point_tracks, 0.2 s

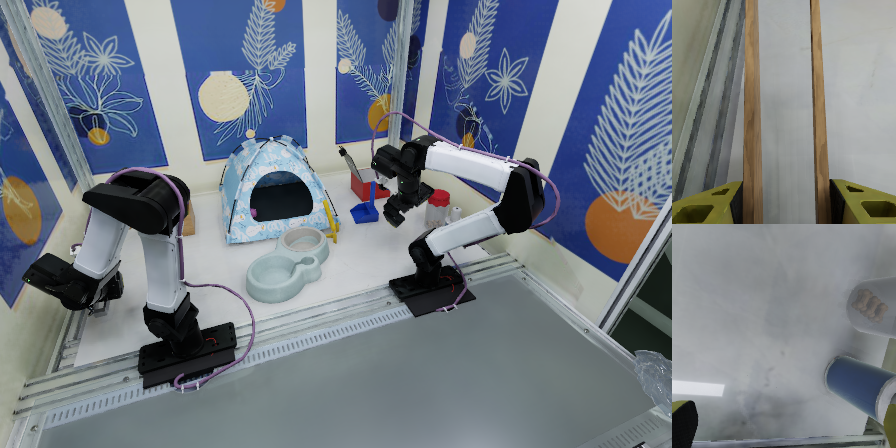R 209 -34 1007, 18 46 87, 73 -65 19, 85. L -582 149 882, -35 2 94, 93 -13 35, 36. Camera 670, 0 -84 -55
0: (409.1, 189.3, 0.903)
1: (396.0, 223.9, 0.997)
2: (421.4, 200.4, 1.017)
10: (89.1, 291.0, 0.770)
11: (116.8, 281.4, 0.892)
12: (90.9, 285.7, 0.872)

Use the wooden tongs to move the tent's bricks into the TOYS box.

0: (412.6, 176.2, 0.924)
1: (393.2, 211.4, 1.014)
2: (423.3, 193.4, 1.038)
10: (96.1, 299.9, 0.788)
11: (120.4, 290.4, 0.909)
12: (96.6, 294.5, 0.890)
